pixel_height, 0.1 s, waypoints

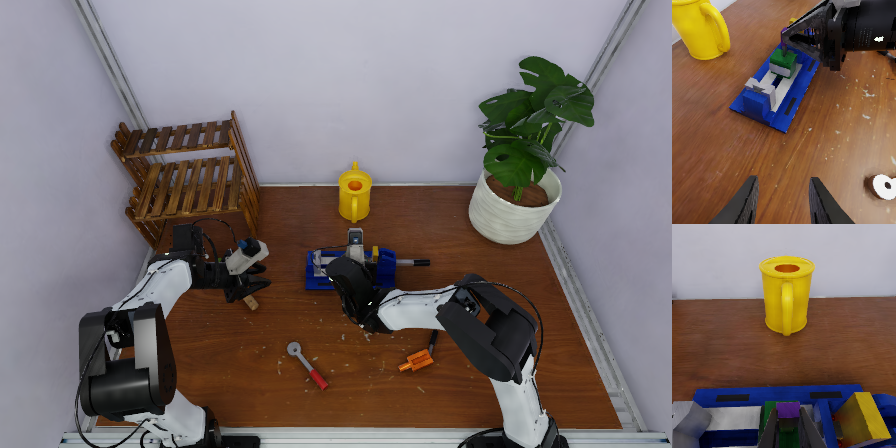R 34 781 532, 1 33 94, 100 0 -1, 15. L -177 753 450, 77 56 32, 39 -1 -92, 37. Camera 882, -1 78 63, 100 1 0

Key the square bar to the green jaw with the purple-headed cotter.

R354255093500500500497 L263276128500500500499
